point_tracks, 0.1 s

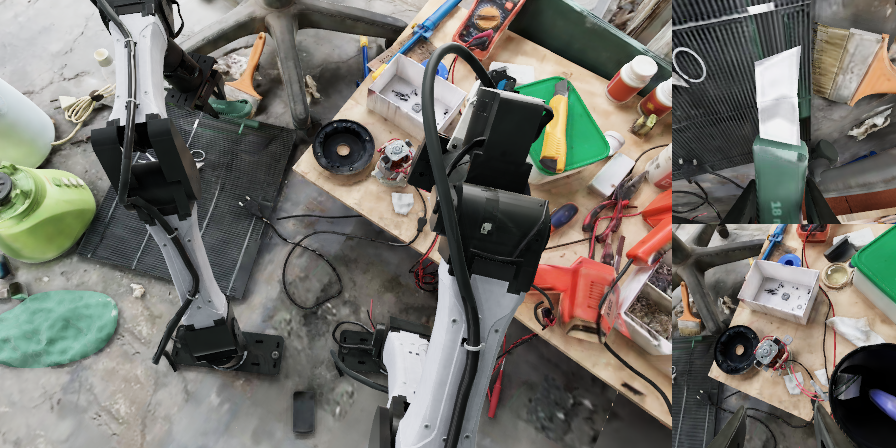R 139 -91 578, 2 -39 92, 94 33 12, 44. L -228 -226 837, 30 27 91, 37 -92 15, 31. Camera 842, 1 -33 -94
0: (463.9, 182.3, 0.467)
1: (418.7, 146.8, 0.574)
2: (462.7, 163.4, 0.582)
10: (177.3, 68.7, 0.727)
11: (222.6, 94.6, 0.841)
12: (211.7, 117.7, 0.833)

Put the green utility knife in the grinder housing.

0: (448.5, 186.0, 0.476)
1: (400.0, 147.6, 0.578)
2: (443.7, 163.5, 0.591)
10: (181.0, 69.4, 0.691)
11: (233.7, 93.2, 0.797)
12: (225.9, 113.3, 0.796)
